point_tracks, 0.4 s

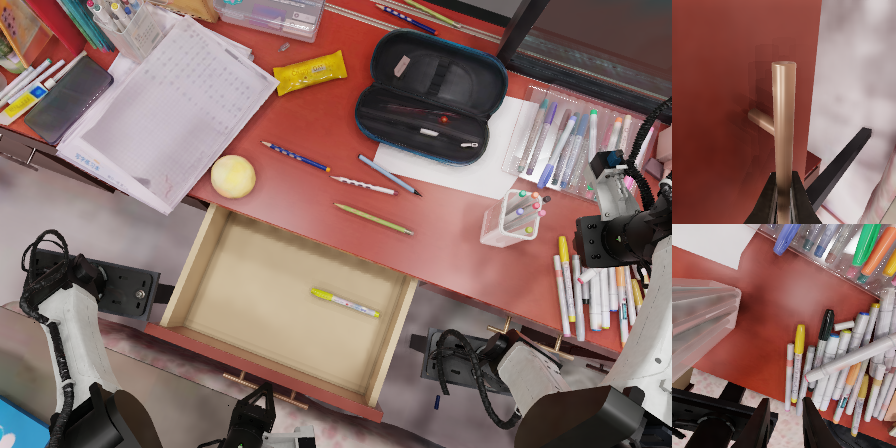R 357 27 744, -3 10 100, 100 -9 4, 23. L -123 295 922, 24 -53 81, -25 77 58, 9. Camera 1027, 0 -17 -99
0: (638.8, 237.1, 0.624)
1: (572.8, 244.5, 0.743)
2: (602.7, 241.7, 0.745)
10: (239.8, 452.0, 0.824)
11: (264.8, 396.3, 0.930)
12: (267.6, 386.5, 0.913)

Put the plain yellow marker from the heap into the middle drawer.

0: (625.7, 243.2, 0.672)
1: (567.0, 239.6, 0.792)
2: (595.8, 238.4, 0.792)
10: (239.9, 451.9, 0.825)
11: (265.3, 394.6, 0.928)
12: (267.2, 388.0, 0.916)
